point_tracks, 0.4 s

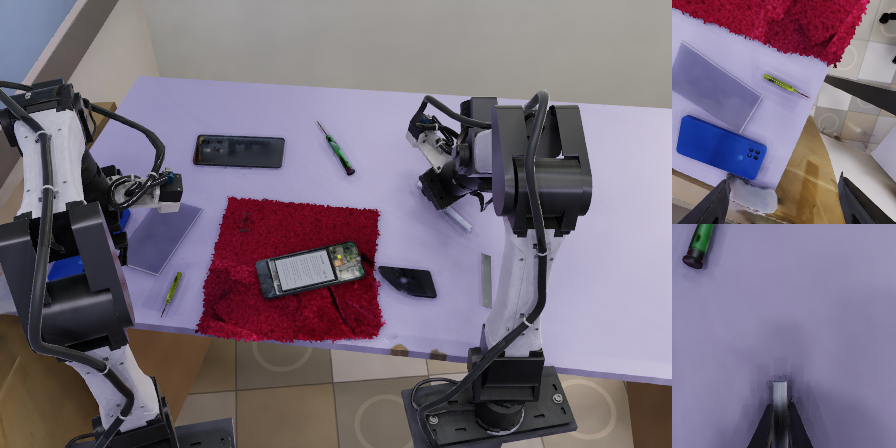R 159 -59 1286, -34 14 93, 80 -49 36, 9. L -300 18 1039, 13 56 82, 22 79 -57, 72. Camera 997, 0 -61 -79
0: (464.5, 175.1, 1.175)
1: (423.2, 193.0, 1.281)
2: (435.9, 185.0, 1.292)
10: (81.7, 184.3, 0.941)
11: (118.9, 264.6, 1.013)
12: (115.1, 210.5, 1.065)

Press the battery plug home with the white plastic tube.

0: (465.7, 180.3, 1.179)
1: (425.1, 197.4, 1.286)
2: (433.9, 191.9, 1.293)
10: (81.7, 184.4, 0.940)
11: (118.8, 264.5, 1.013)
12: (115.1, 210.5, 1.065)
